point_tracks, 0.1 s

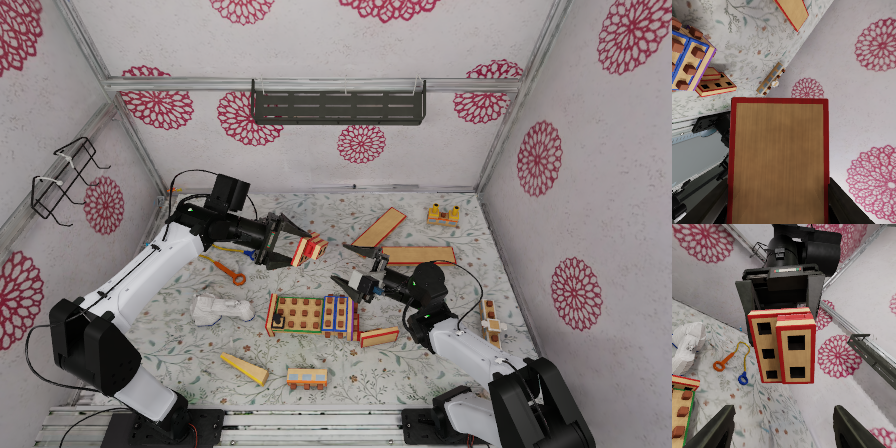R 15 86 739, -91 -36 21, 35 -93 -11, 72. L -77 54 741, 90 29 33, 37 -91 -19, 63. Camera 890, -1 -63 -77
0: (394.8, 285.3, 0.714)
1: (335.5, 282.5, 0.744)
2: (350.2, 243.8, 0.734)
10: (246.8, 232.9, 0.701)
11: (307.4, 231.3, 0.733)
12: (294.2, 265.3, 0.749)

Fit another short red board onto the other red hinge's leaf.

0: (389.8, 280.3, 0.711)
1: (330.5, 275.3, 0.740)
2: (346.2, 237.4, 0.724)
10: (246.8, 232.9, 0.701)
11: (304.1, 239.9, 0.737)
12: (297.4, 257.1, 0.745)
